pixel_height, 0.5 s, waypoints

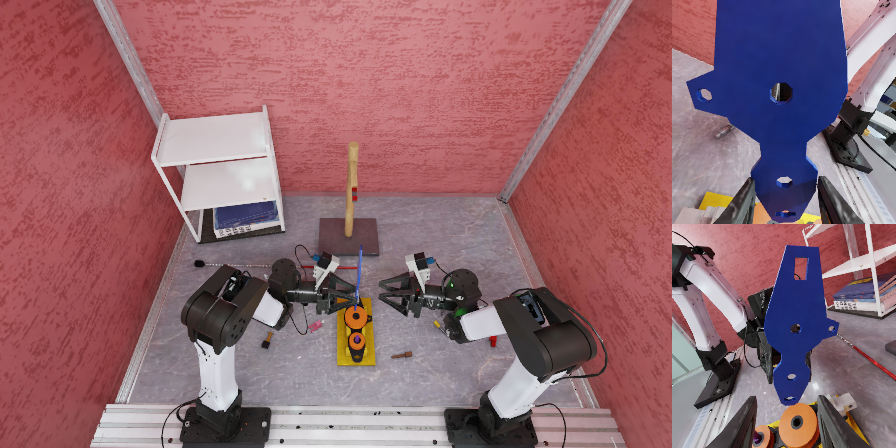R 124 734 386, -99 0 14, 13 41 90, 46. L 47 763 389, 100 3 -5, -3 -44 -90, 45. Camera 901, 1 77 63, 100 -1 0

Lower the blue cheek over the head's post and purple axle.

R384290167500500500499 L357295140506509496489
